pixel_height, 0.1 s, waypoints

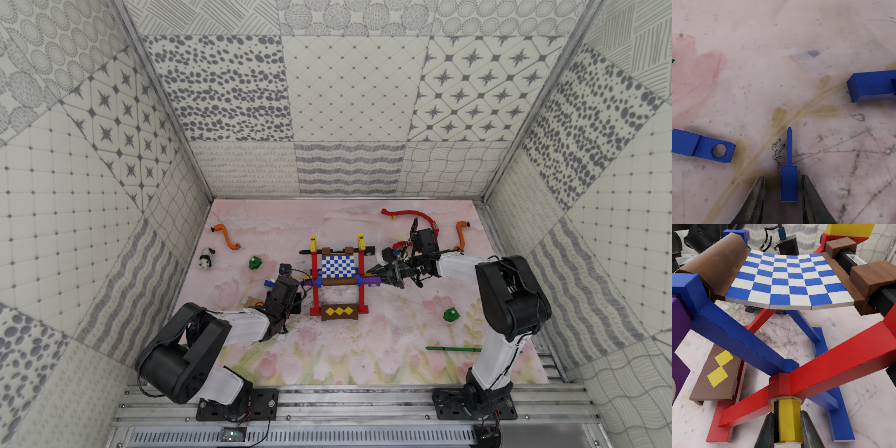R 112 783 442, -94 35 -4, -6 -5 100, 18. L -150 863 421, 2 71 70, 100 1 -5, 27. Camera 881, 0 77 64, 100 0 0

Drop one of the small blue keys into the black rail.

R371275098500500500482 L290292017500503498499
